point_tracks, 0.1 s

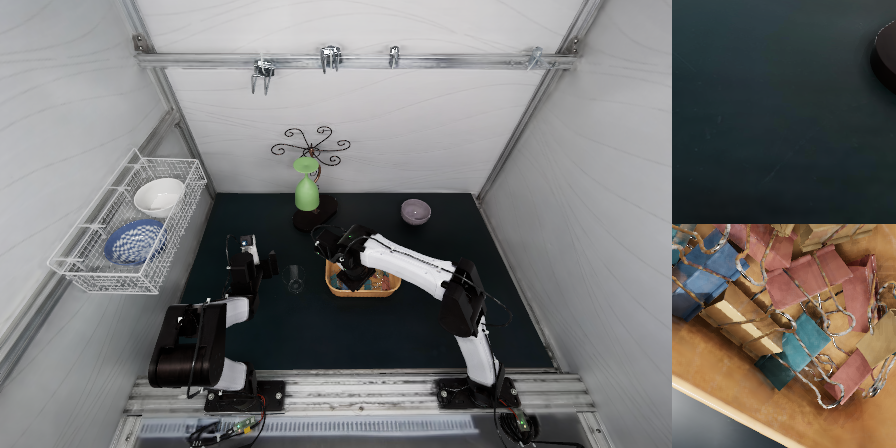R 72 161 841, 19 41 89, 69 -70 18, 26. L -253 105 924, -6 -42 90, 99 -11 1, 88. Camera 880, 1 -64 -77
0: (355.2, 267.1, 0.734)
1: (355.0, 283.8, 0.837)
2: (365.4, 272.4, 0.845)
10: (250.9, 277.9, 0.816)
11: (275.1, 254.1, 0.925)
12: (242.1, 257.9, 0.923)

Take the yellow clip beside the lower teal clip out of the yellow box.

0: (355.4, 265.9, 0.733)
1: (359.1, 276.0, 0.844)
2: (373.1, 270.1, 0.836)
